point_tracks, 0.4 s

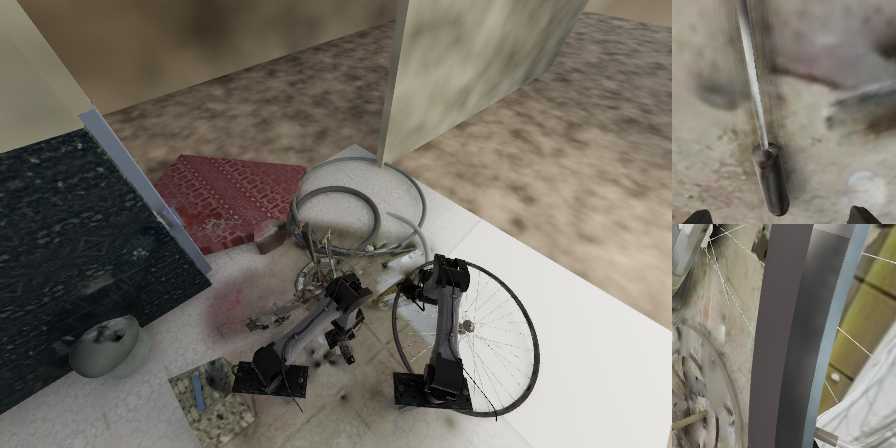R 302 295 1255, -38 2 92, 66 71 26, 19. L 13 503 1165, -5 55 83, -91 32 -26, 68. Camera 1276, 0 -63 -78
0: (417.1, 292.1, 1.144)
1: (397.7, 283.9, 1.249)
2: (402.7, 289.3, 1.260)
10: (340.7, 333.0, 1.065)
11: (329.8, 343.2, 1.153)
12: (348.0, 334.6, 1.176)

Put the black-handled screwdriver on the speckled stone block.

0: (417.3, 291.5, 1.143)
1: (398.9, 284.9, 1.251)
2: (401.5, 287.5, 1.256)
10: (340.5, 332.5, 1.065)
11: (329.3, 342.2, 1.155)
12: (347.6, 333.4, 1.178)
